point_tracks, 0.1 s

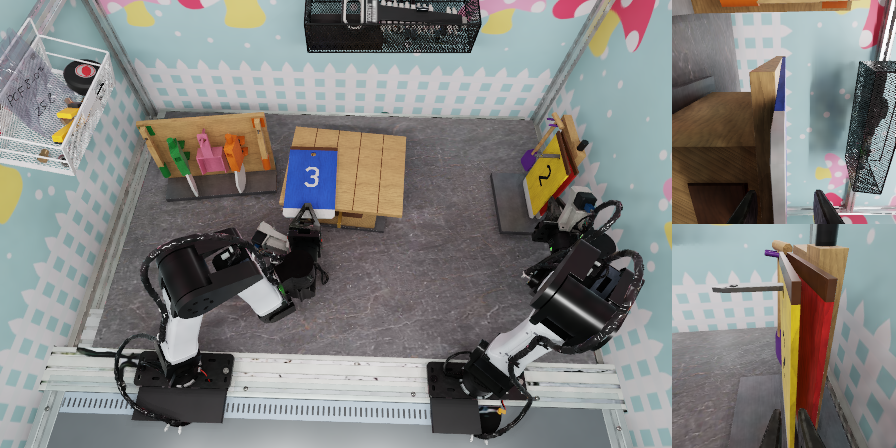R 484 -47 907, 13 -81 57, 99 11 -6, 11. L -63 -26 916, 4 -87 49, 0 -49 -87, 33. Camera 922, 0 -48 -87
0: (565.3, 248.6, 0.838)
1: (547.5, 202.1, 0.908)
2: (562.0, 203.6, 0.906)
10: (303.9, 261.4, 0.857)
11: (307.1, 205.9, 0.893)
12: (308.5, 218.2, 0.939)

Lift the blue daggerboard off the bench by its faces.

0: (565.2, 248.6, 0.839)
1: (547.6, 202.1, 0.908)
2: (561.8, 203.5, 0.906)
10: (303.8, 261.5, 0.858)
11: (307.2, 206.3, 0.894)
12: (308.5, 217.8, 0.938)
